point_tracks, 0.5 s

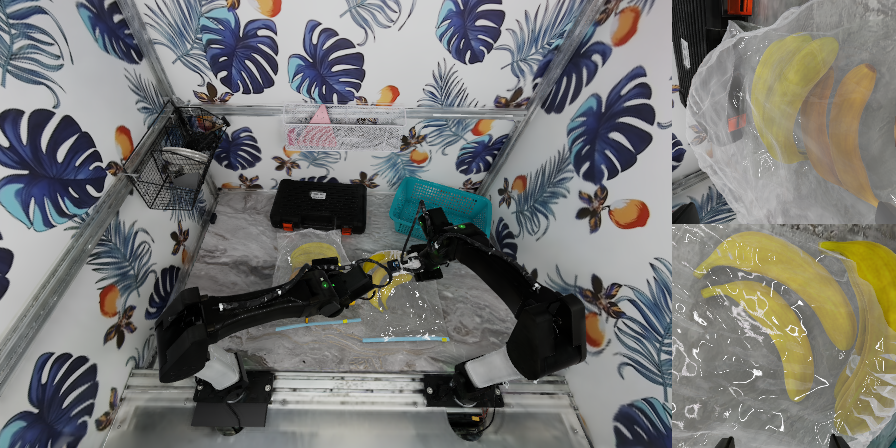R 225 142 829, -25 48 84, -20 -88 44, 47. L -29 147 784, -10 -14 99, 10 98 15, 89. Camera 878, 2 -63 -78
0: (433.8, 256.6, 0.728)
1: (415.4, 282.7, 0.815)
2: (408.2, 261.3, 0.844)
10: (329.0, 292.5, 0.666)
11: (327.8, 294.5, 0.792)
12: (323.8, 257.5, 0.776)

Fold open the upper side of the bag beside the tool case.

0: (433.8, 256.6, 0.728)
1: (415.4, 282.7, 0.815)
2: (408.2, 261.4, 0.844)
10: (325.7, 252.1, 0.644)
11: (324.4, 266.0, 0.766)
12: (321.6, 226.2, 0.761)
